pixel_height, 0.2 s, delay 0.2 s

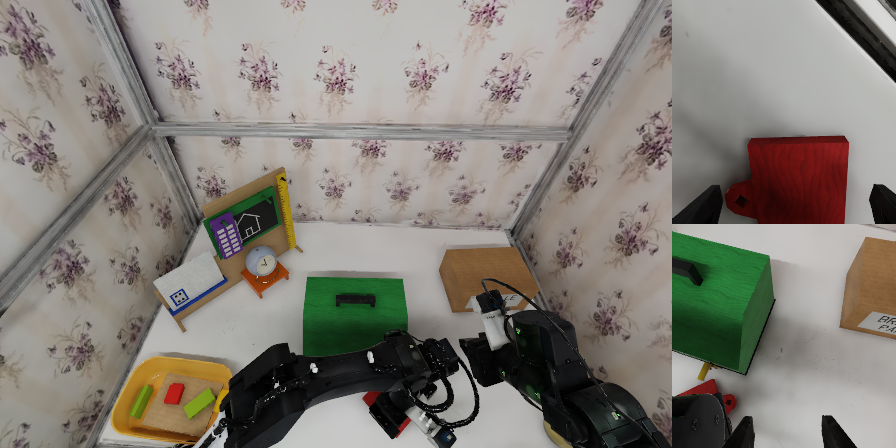R 262 606 270, -19 70 68, 96 0 27, 37. L 144 800 197, 13 98 -12, -76 2 -65, 90. Camera 851, 0 72 70, 100 1 0

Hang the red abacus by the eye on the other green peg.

R474341245500500500501 L403412050501496504501
